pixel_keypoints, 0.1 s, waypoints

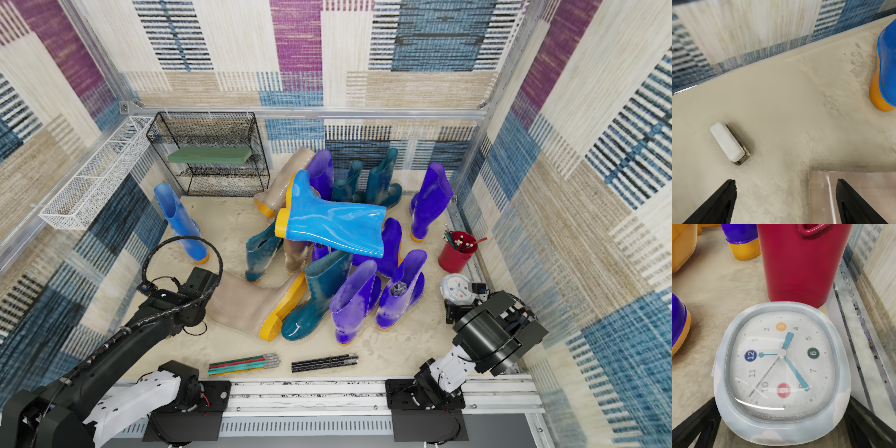R 398 248 897, -4 -33 94, 100 -1 4, 91. L -446 230 781, -64 15 75, 44 -74 52, 71. Camera 868, 1 -64 -77

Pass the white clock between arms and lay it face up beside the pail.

R645657499611620503643621499 L348640520337623496318666489
